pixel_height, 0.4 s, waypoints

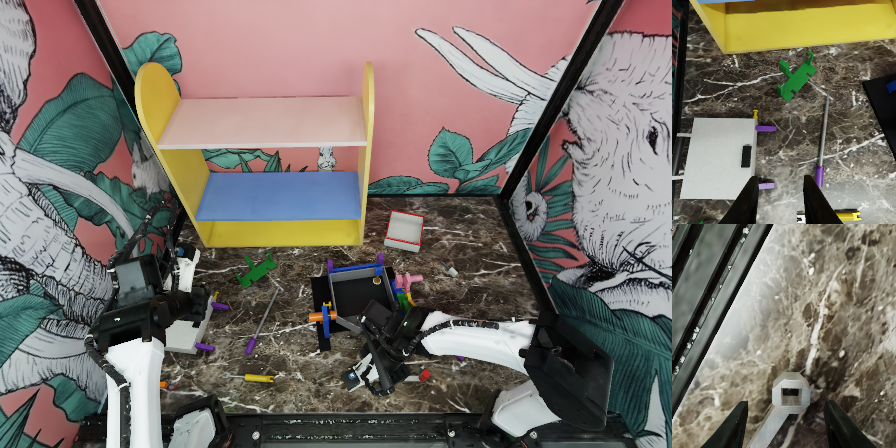R 85 842 232, -30 95 -13, -49 -3 87, 52. L -301 657 349, 7 77 64, 99 0 -10, 31. Camera 878, 0 77 64, 100 0 0

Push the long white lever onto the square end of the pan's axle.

R370377025501502501501 L200294221500500500499
